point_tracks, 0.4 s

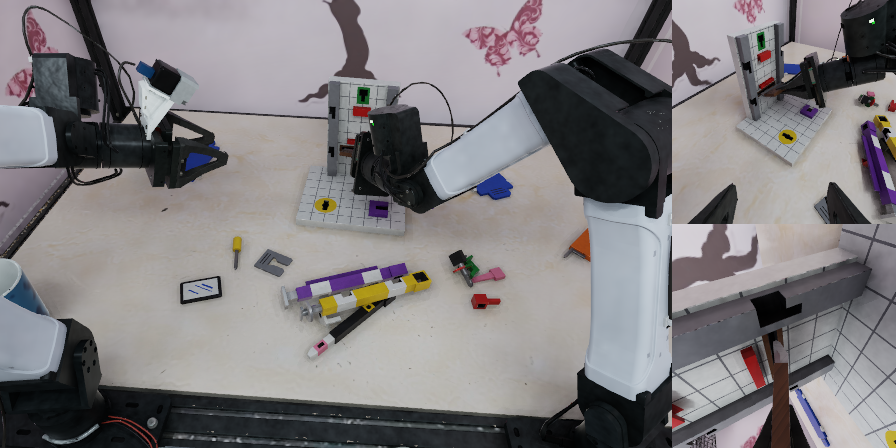R 40 -124 780, -30 -32 90, -14 95 29, 7. L -179 -109 618, 82 -8 57, 49 61 -62, 60. Camera 543, 3 -72 -69
0: (384.5, 169.7, 0.672)
1: (359.3, 148.6, 0.776)
2: (357.0, 163.1, 0.783)
10: (119.7, 146.1, 0.550)
11: (220.8, 162.8, 0.593)
12: (203.6, 134.7, 0.643)

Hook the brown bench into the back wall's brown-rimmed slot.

0: (382.1, 168.7, 0.677)
1: (356.9, 150.0, 0.782)
2: (355.3, 160.9, 0.788)
10: (119.7, 146.1, 0.550)
11: (220.8, 162.8, 0.592)
12: (203.6, 134.6, 0.643)
